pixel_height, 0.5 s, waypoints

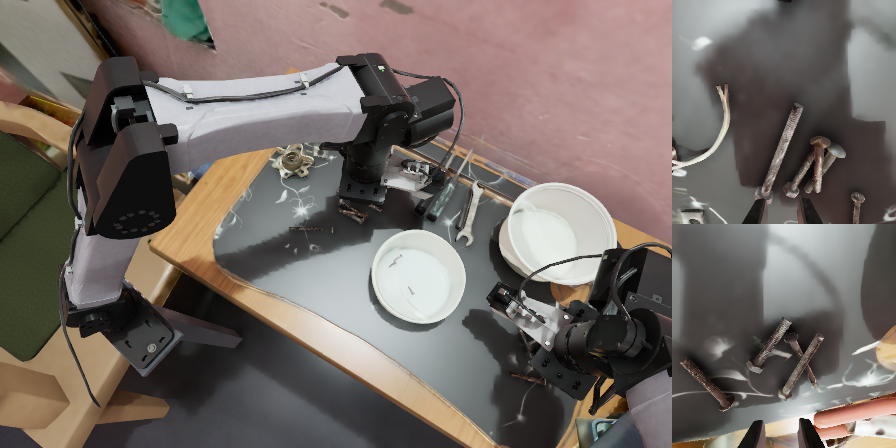R 312 558 20, 23 97 3, 62 -17 76, 21. L 44 563 270, 1 100 5, -16 5 -99, 18. Camera 619, 0 94 35, 100 0 0

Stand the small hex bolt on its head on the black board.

R565338052500521491501 L376186061502509504501
